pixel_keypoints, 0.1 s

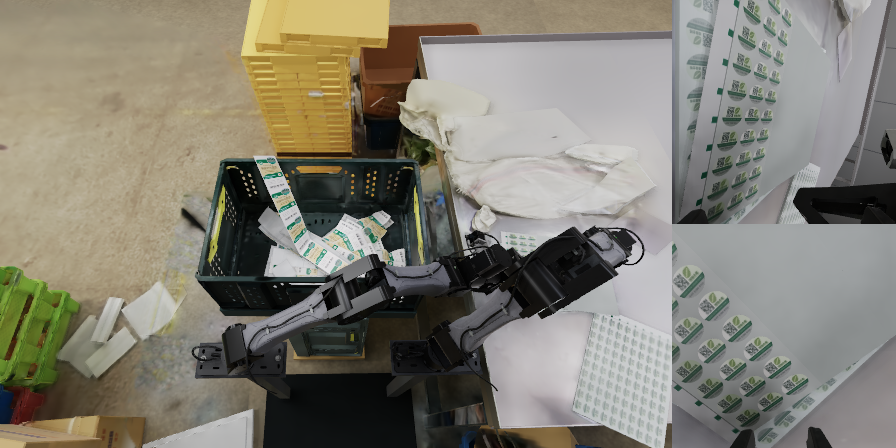R 542 160 972, 6 46 89, 66 65 -38, 29. L 453 119 982, 84 0 54, 46 -54 -70, 81. Camera 1008, -1 -48 -88

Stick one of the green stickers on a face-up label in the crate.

R735569500705586499720602501 L648574499693554497666580494
